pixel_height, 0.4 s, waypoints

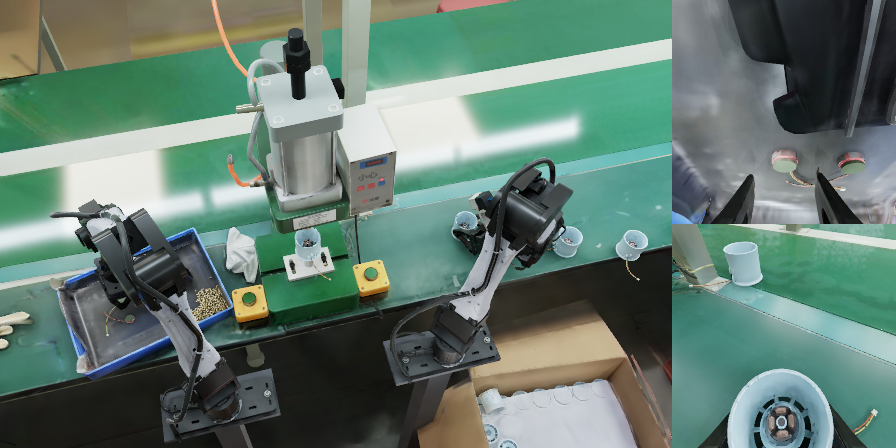R 301 1188 835, -63 42 65, 72 2 69, 52. L -469 1184 646, -20 97 -14, 53 -1 -85, 41. Camera 1215, 0 82 58, 100 0 0

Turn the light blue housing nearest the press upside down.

R466224037501500499459 L117295040500500500501
